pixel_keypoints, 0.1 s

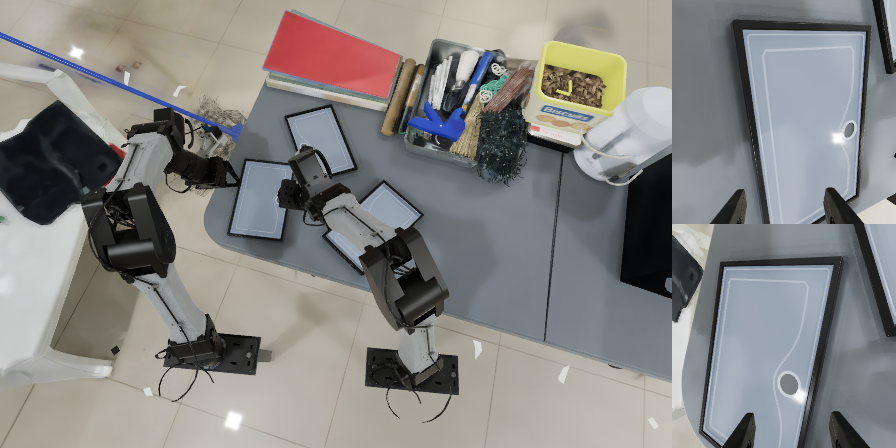R -116 -72 925, -49 -10 86, 86 10 50, 48. L -266 -103 926, 49 23 84, 86 0 -50, 49. Camera 902, 1 -35 -94

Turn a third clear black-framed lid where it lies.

R474464523440459519466465522 L360419524406445524388447518
